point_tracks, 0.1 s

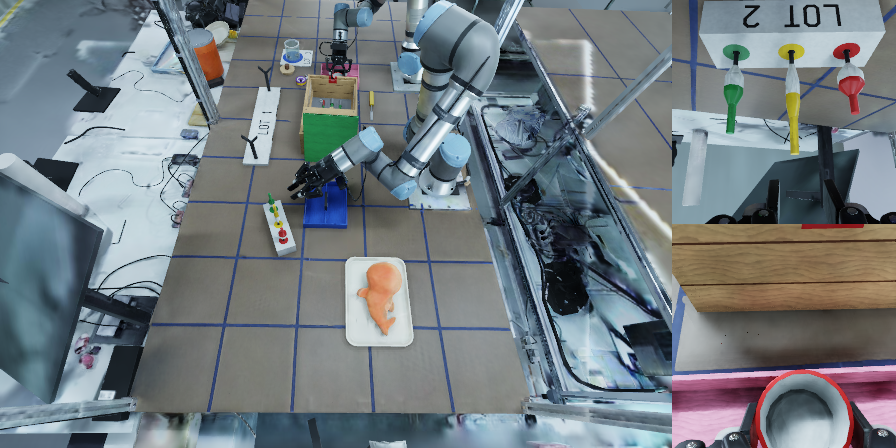R 9 -773 1549, -6 90 43, -100 -6 -1, 58. L -141 -105 956, -83 50 26, 36 82 -44, 33. Camera 1014, 3 -48 -87
0: (339.2, 53.1, 1.498)
1: (345.0, 79.6, 1.549)
2: (330.4, 78.6, 1.548)
10: (323.0, 172.3, 0.925)
11: (295.6, 198.4, 0.945)
12: (290.9, 186.0, 0.968)

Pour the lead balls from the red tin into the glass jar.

0: (339.2, 53.7, 1.499)
1: (341.4, 79.8, 1.550)
2: (334.3, 79.4, 1.550)
